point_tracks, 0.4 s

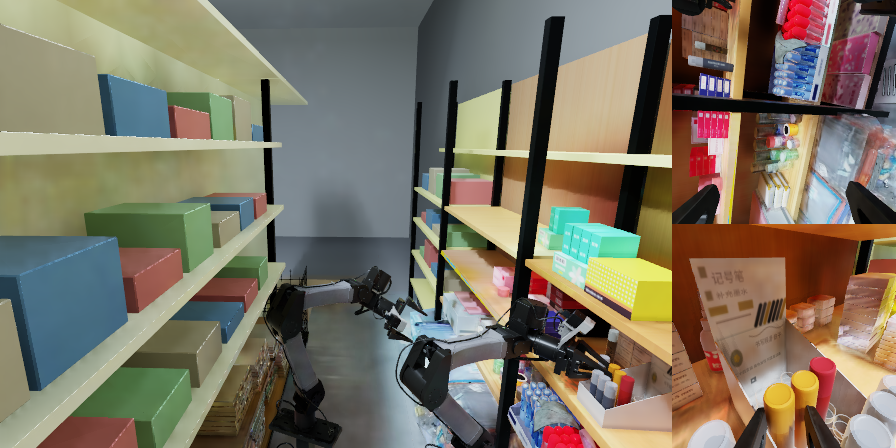R 606 329 814, 71 21 -67, -71 17 -69, 29. L 253 324 1142, 86 48 -18, -48 88 5, 92. Camera 574, 0 -98 -21
0: (547.1, 346.9, 0.895)
1: (608.0, 365.8, 0.831)
2: (603.8, 375.5, 0.797)
10: (382.6, 307.1, 1.163)
11: (407.7, 342.1, 1.144)
12: (424.9, 311.5, 1.139)

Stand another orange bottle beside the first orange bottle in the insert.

0: (542.2, 345.4, 0.901)
1: (602.1, 365.2, 0.831)
2: (597.2, 373.7, 0.802)
